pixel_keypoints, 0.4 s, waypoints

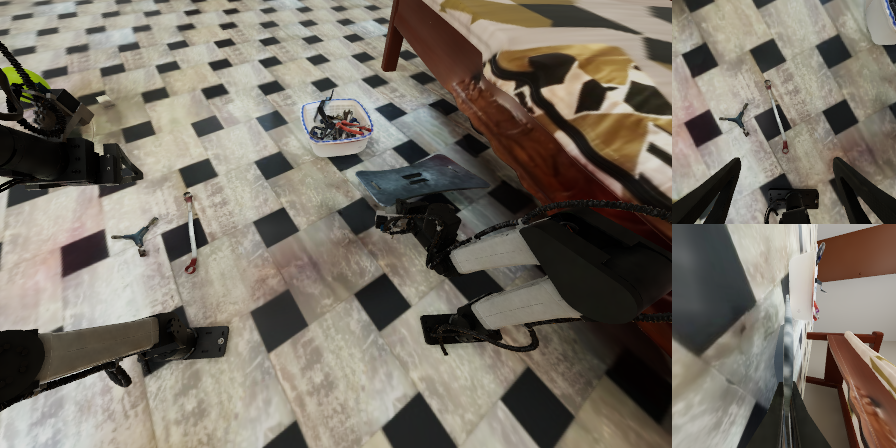R 197 -67 665, -29 -64 71, 3 -75 -66, 6. L -429 -91 402, -4 3 100, 100 -7 5, 94. Camera 620, 3 -50 -86

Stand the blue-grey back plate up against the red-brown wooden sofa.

R584502481562466474563460482 L184394500
